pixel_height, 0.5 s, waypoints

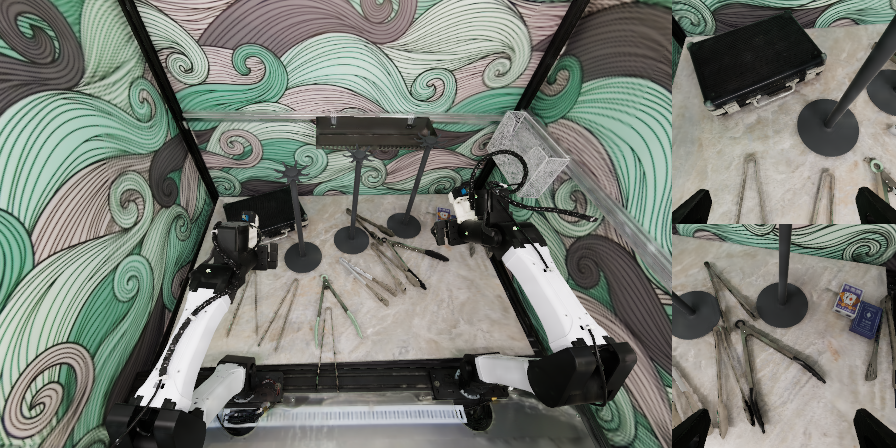R 335 599 501, -11 72 69, 98 -3 19, 94. L -213 631 446, 2 65 76, 100 1 -3, 94. Camera 865, 1 76 65, 100 -1 0

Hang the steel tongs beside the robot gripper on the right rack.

R449233278478491499500 L267260264470523505500
